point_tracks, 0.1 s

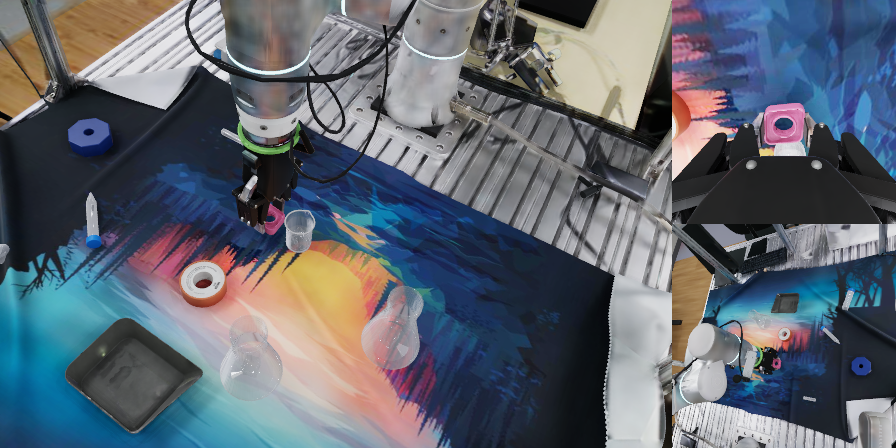R -111 -13 938, -9 60 80, 58 -62 53, 43. Camera 782, 9 -60 -79
0: (268.3, 166.9, 0.842)
1: (256.4, 227.7, 0.921)
2: (280.9, 204.7, 0.954)

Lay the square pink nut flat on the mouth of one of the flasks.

0: (262.8, 154.7, 0.820)
1: (258.6, 210.2, 0.909)
2: (267.6, 202.2, 0.921)
